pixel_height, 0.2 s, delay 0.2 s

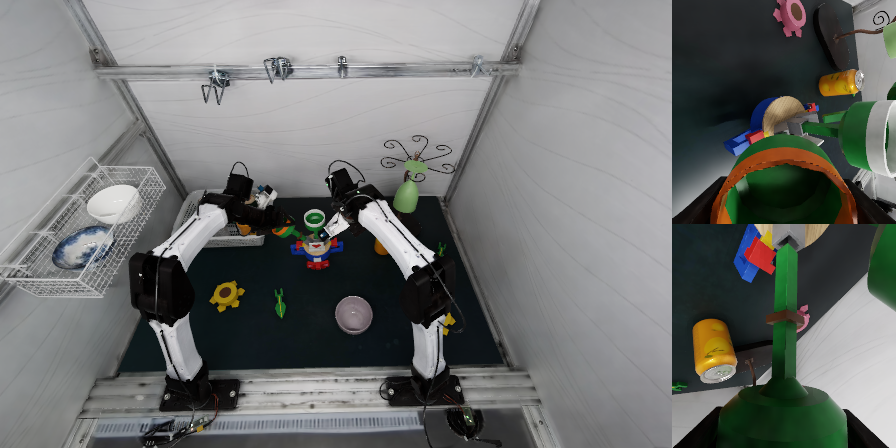R 51 645 581, 7 81 59, -60 -44 67, 74. L -170 680 572, 67 69 28, 75 -63 -21, 75. Camera 882, 0 76 65, 100 0 0

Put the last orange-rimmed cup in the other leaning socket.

R351217232500500499460 L284226202500500500459
